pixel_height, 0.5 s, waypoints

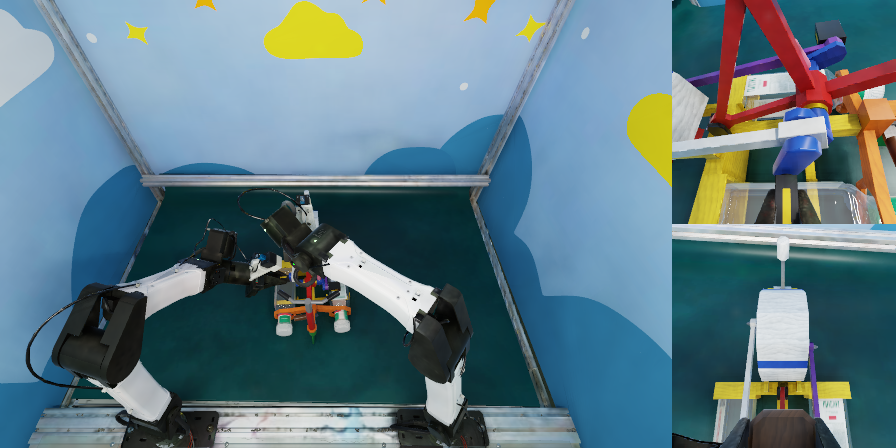R -69 649 471, -5 70 71, 100 0 7, 37. L -139 763 425, 86 49 13, 8 13 -99, 11. Camera 871, 0 78 63, 100 0 0

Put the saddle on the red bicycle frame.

R308240219500500500489 L282279108500500500489
